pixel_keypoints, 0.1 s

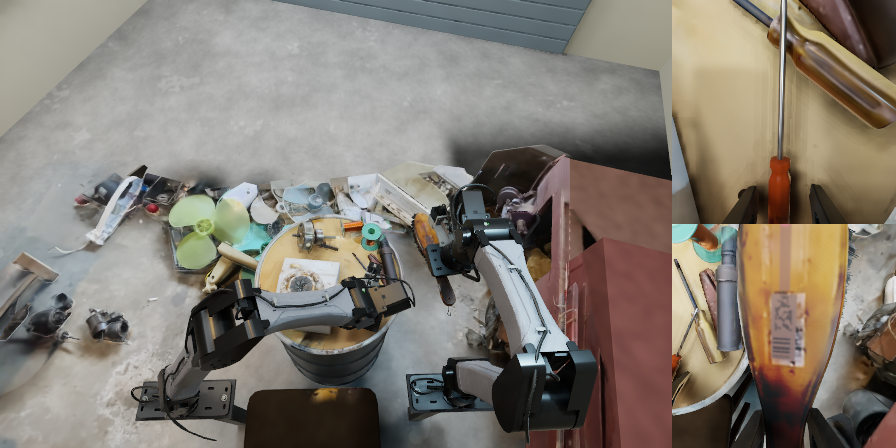R 232 94 857, -10 31 95, 98 -15 15, 31. L 58 213 932, 5 20 98, 94 31 -11, 37. Camera 925, -2 -52 -86

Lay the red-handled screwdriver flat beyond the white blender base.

R624543500597563503606561497 L524630503532635503514625502
